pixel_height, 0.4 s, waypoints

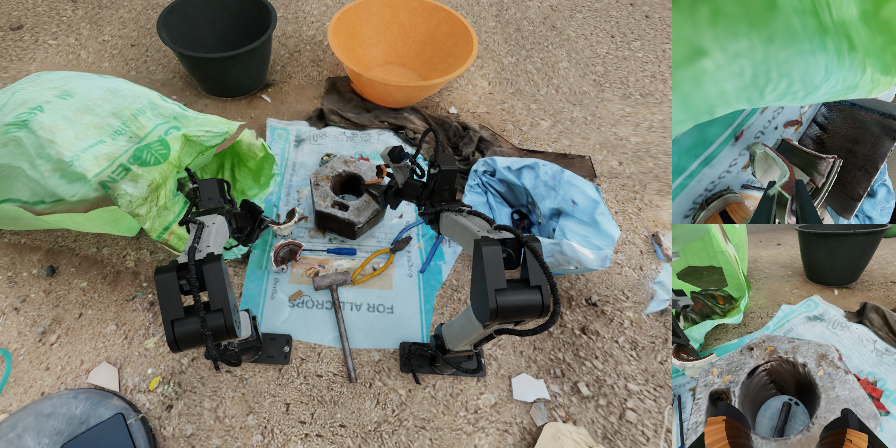R 110 716 545, -80 28 53, 56 3 83, 71. L -161 811 471, 48 73 48, 42 -67 61, 13. Camera 894, 2 87 50, 100 -2 0

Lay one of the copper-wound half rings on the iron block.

R376165176504473503494 L267220081503500501487
